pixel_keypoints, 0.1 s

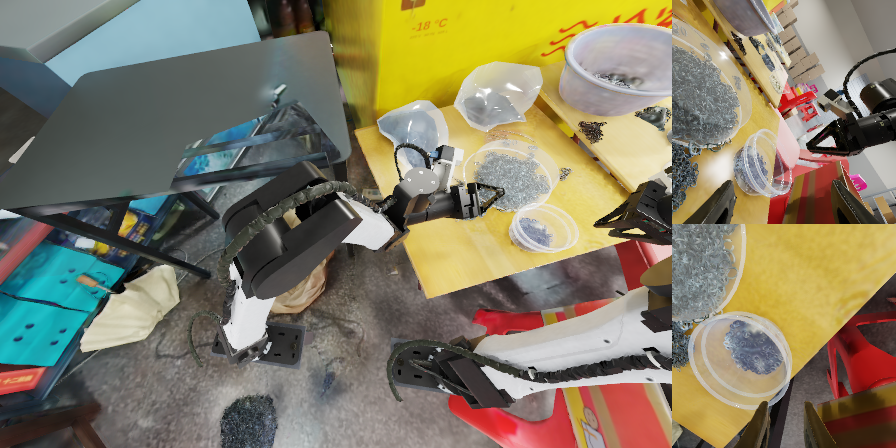R 520 7 414, 3 27 96, 77 61 -20, 25. L 311 -63 455, 97 -23 6, 8 8 -99, 65. Camera 548, -11 -44 -89

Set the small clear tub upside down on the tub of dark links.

R856484540749505524769524532 L598478507671461487639460501
